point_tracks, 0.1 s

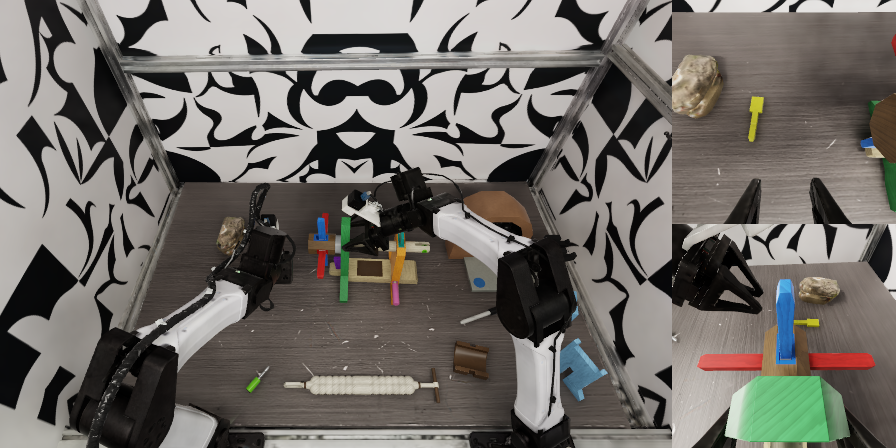R 29 27 893, -86 28 42, 5 -78 63, 64. L -143 84 899, 1 -13 99, 100 1 -1, 34. Camera 882, 0 -63 -78
0: (396.0, 220.5, 0.843)
1: (347.7, 250.1, 0.867)
2: (348.8, 221.5, 0.920)
10: (265.0, 272.9, 0.780)
11: (286.5, 260.1, 0.898)
12: (263.5, 259.8, 0.899)

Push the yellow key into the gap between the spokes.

0: (395.1, 221.1, 0.842)
1: (346.9, 248.1, 0.870)
2: (347.8, 224.1, 0.914)
10: (258.4, 261.8, 0.815)
11: (281.9, 259.2, 0.933)
12: (260.0, 257.8, 0.936)
